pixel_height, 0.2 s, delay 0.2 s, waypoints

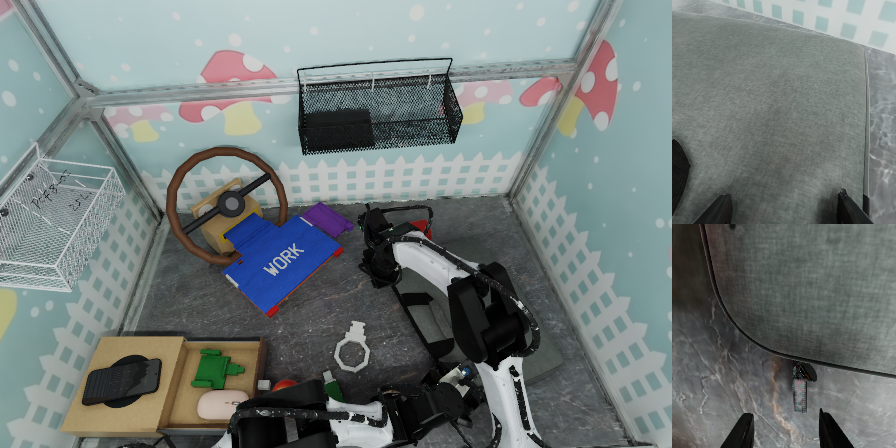R 78 822 503, -11 97 24, 34 26 -90, 34. L 254 818 238, 74 42 53, 58 -1 -81, 59. Camera 861, -3 77 64, 100 3 0

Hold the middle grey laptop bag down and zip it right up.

R375282016495501498501 L463383028497502505501
